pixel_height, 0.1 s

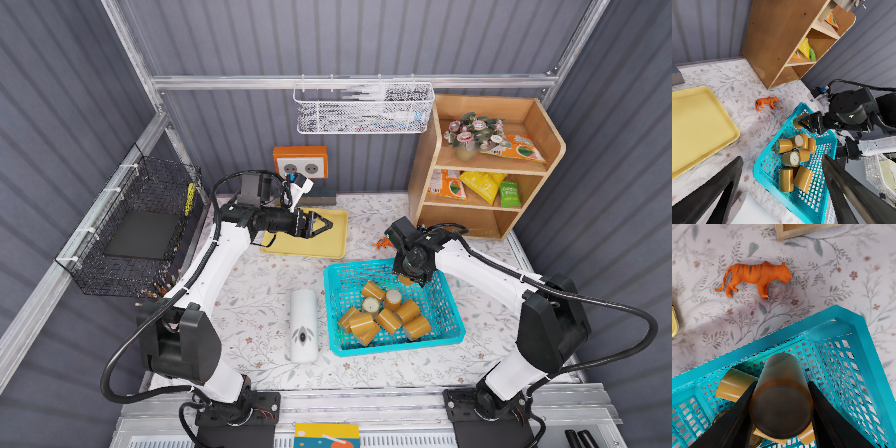R 203 756 444, 10 93 35, 95 2 -31, 50. L -49 590 490, 82 48 32, 56 -53 -63, 79. Camera 873, -1 77 63, 100 1 0

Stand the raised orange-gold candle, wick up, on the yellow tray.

R412263165511505513457 L322222279485498494499
